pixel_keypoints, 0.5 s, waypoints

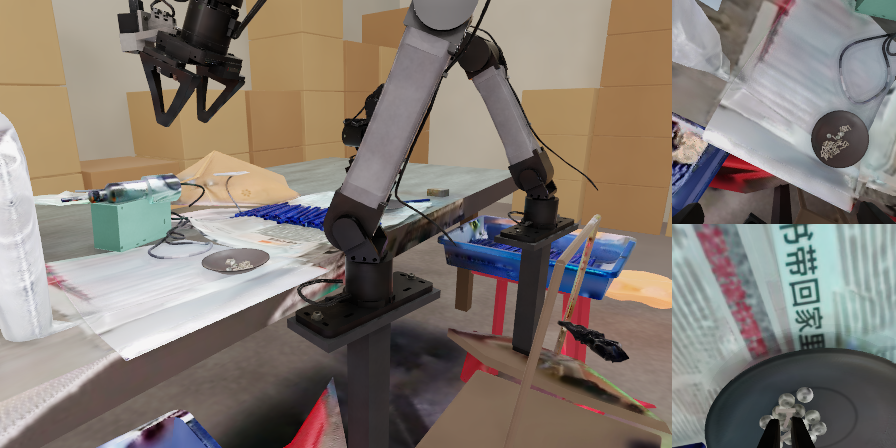R 110 -52 1110, 0 96 28, 75 -18 63, 9. L -197 -145 564, -39 86 34, 23 -27 93, 92. Camera 267, -2 -96 -27

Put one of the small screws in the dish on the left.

R545401499538473496548470501 L377196500
